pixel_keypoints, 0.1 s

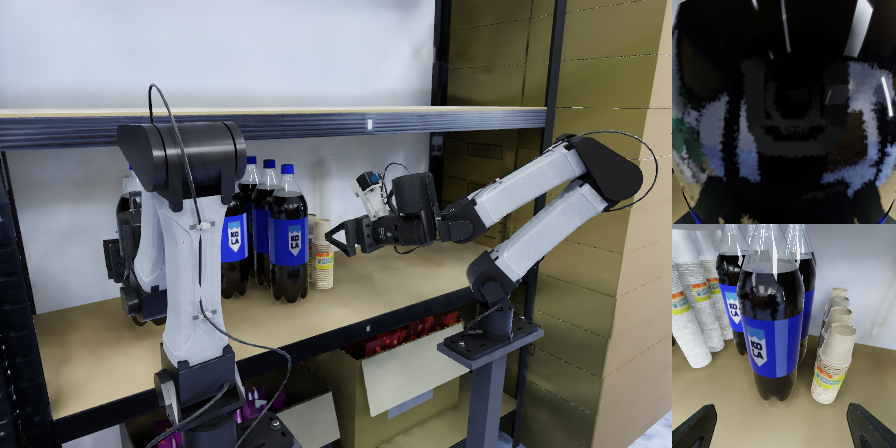R 18 15 936, -76 2 65, 63 -21 75, 91. L -343 39 831, -36 -25 90, 93 -10 35, 75. Camera 437, 0 -97 -26

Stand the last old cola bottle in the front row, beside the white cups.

R576485501506505463529484487 L342546471360498464314504471
